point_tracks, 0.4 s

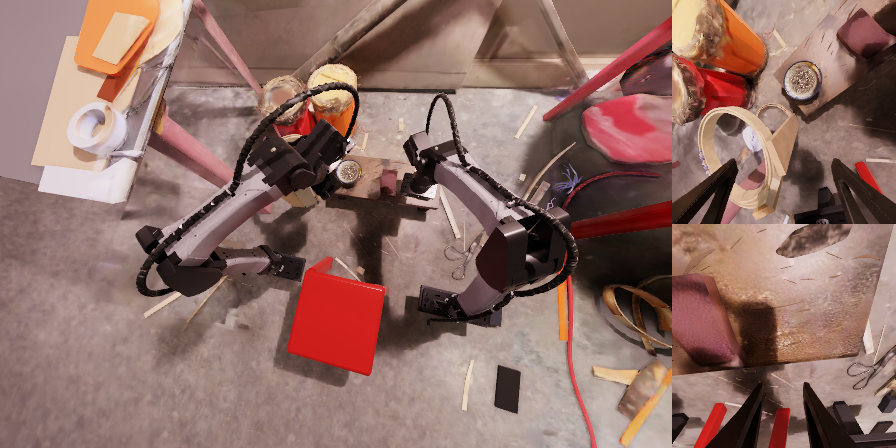R 262 -99 679, 13 20 97, 95 26 -18, 40. L -41 -149 563, 12 -27 96, 64 76 13, 93. Camera 730, -11 -19 -98
0: (422.6, 180.7, 0.563)
1: (403.6, 193.2, 0.685)
2: (421.5, 197.2, 0.674)
10: (311.6, 172.3, 0.449)
11: (334.2, 187.2, 0.571)
12: (308.6, 155.7, 0.556)

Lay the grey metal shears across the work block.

0: (442.8, 193.4, 0.547)
1: (419.9, 200.6, 0.670)
2: (437.9, 206.2, 0.659)
10: (311.7, 172.4, 0.449)
11: (334.2, 187.3, 0.571)
12: (308.6, 155.7, 0.556)
